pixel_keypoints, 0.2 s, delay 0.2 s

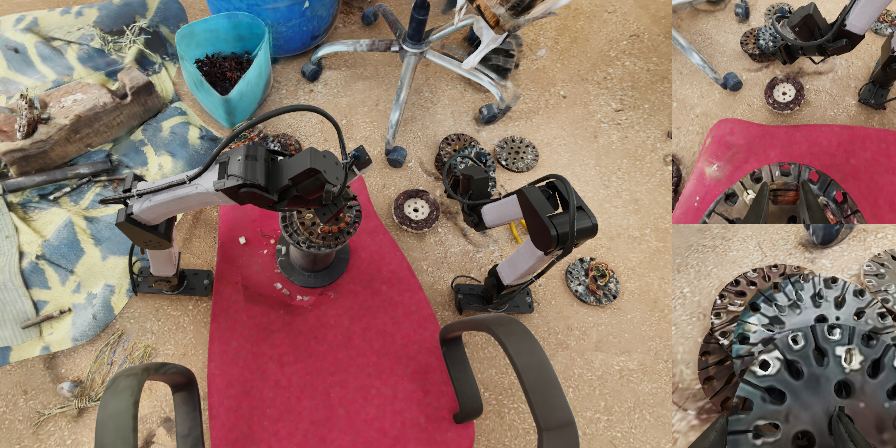R 376 -132 1172, 15 -50 86, 97 22 -4, 62. L 24 -62 784, 61 -5 79, 47 82 -32, 18. Camera 1043, 0 -43 -90

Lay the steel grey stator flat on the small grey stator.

R633458490621429490634434491 L472452500515460504510447496
